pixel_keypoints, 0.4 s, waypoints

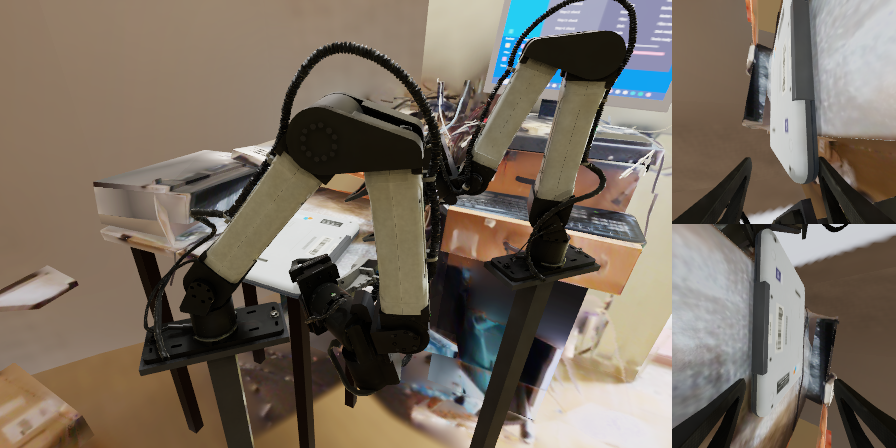R 49 -11 754, -91 38 14, -41 -86 -29, 91. L -56 98 630, -46 -21 86, 25 90 35, 67. Camera 421, 0 -88 -48

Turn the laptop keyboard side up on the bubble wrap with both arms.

R577458500534528501512455499 L503632510481630510462564515
